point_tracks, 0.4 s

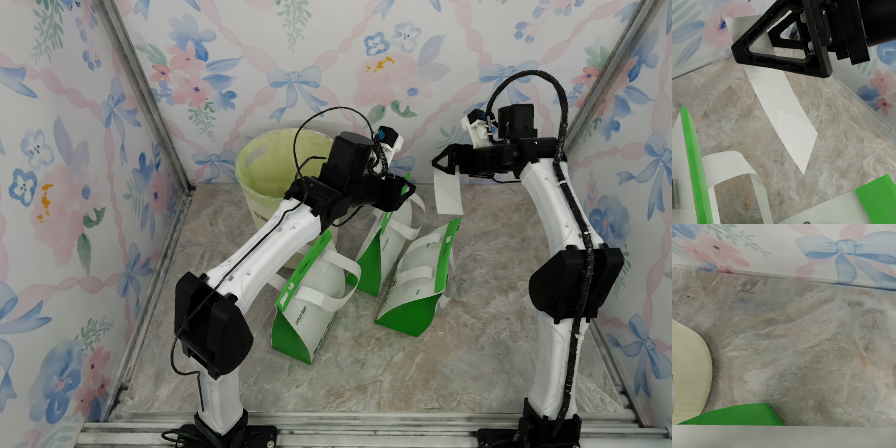R 276 -144 920, -51 -4 86, 86 1 51, 87. L 132 -79 782, 73 -13 68, 67 35 -65, 45. Camera 899, 0 -64 -77
0: (492.9, 159.6, 0.817)
1: (434.0, 162.4, 0.893)
2: (465.1, 166.6, 0.947)
10: (360.1, 189.7, 0.701)
11: (412.7, 190.3, 0.760)
12: (387.8, 181.3, 0.803)

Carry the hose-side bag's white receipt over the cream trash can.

0: (506.4, 148.2, 0.760)
1: (441.5, 146.1, 0.825)
2: (470.3, 150.3, 0.886)
10: (374.5, 192.0, 0.702)
11: (426.5, 191.0, 0.760)
12: (400.1, 187.7, 0.807)
